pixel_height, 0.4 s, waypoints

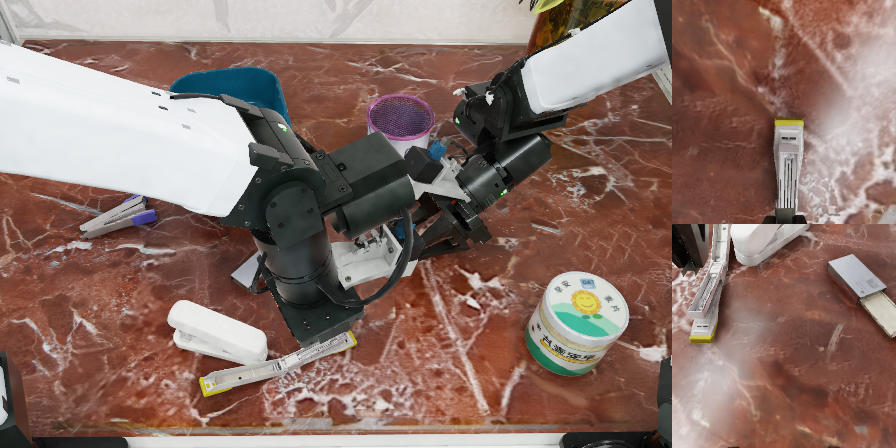R 86 522 415, -76 53 -37, -43 1 90, 38. L -3 513 301, 16 98 8, 45 0 -90, 7. Camera 571, 2 76 65, 100 -2 0

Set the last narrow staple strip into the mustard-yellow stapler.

R401244049500500500499 L323328054499501500497
